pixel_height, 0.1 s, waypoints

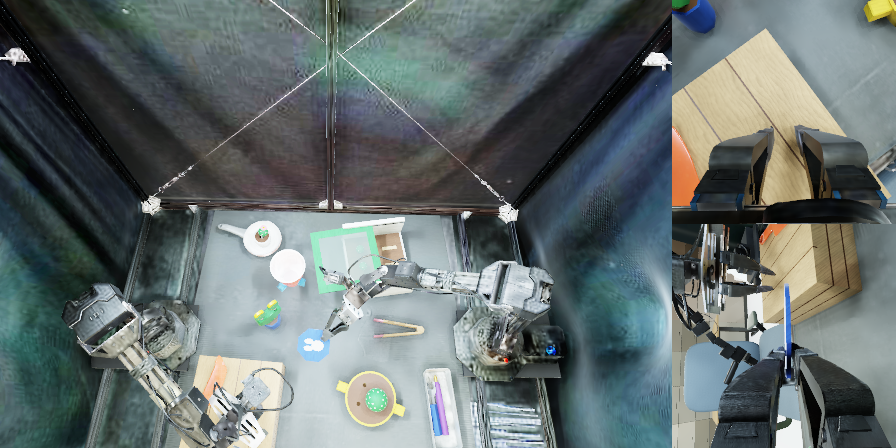R -11 1049 191, -72 35 -60, 9 90 42, 3. L -181 1106 38, 28 89 35, 75 2 -66, 17. Camera 1220, 2 90 43, 100 -2 0

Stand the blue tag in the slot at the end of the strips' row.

R338319187517490495497 L242406138489492504505
